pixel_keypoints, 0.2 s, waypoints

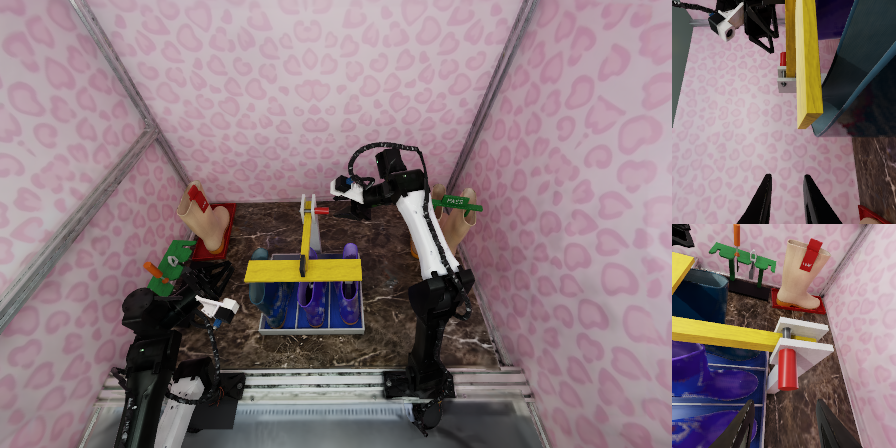R 6 -49 740, -84 21 50, 1 -92 39, 49. L -278 113 665, 65 -60 47, 1 63 78, 24. Camera 889, -2 -63 -78

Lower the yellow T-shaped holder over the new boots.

done
